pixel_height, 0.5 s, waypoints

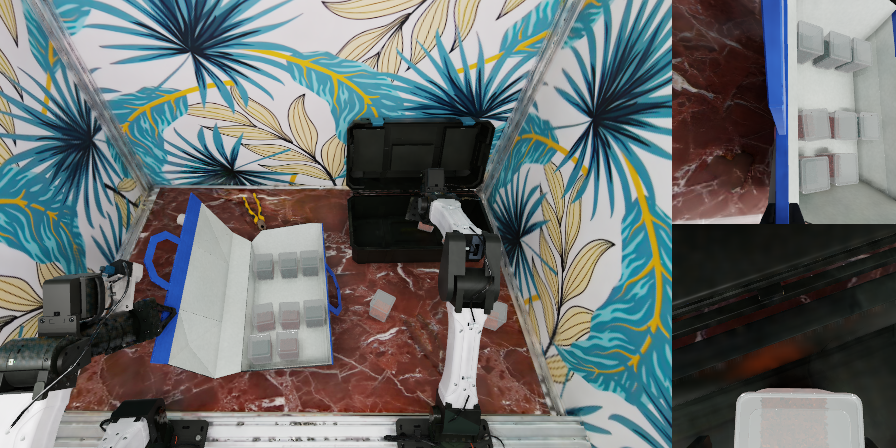R 286 825 689, 19 82 54, 94 -1 -33, 72. L -315 639 286, 34 73 60, 88 -47 7, 5. Camera 884, 1 78 62, 100 -1 0

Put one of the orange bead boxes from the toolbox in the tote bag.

R428216056500501499492 L169313245500500500495
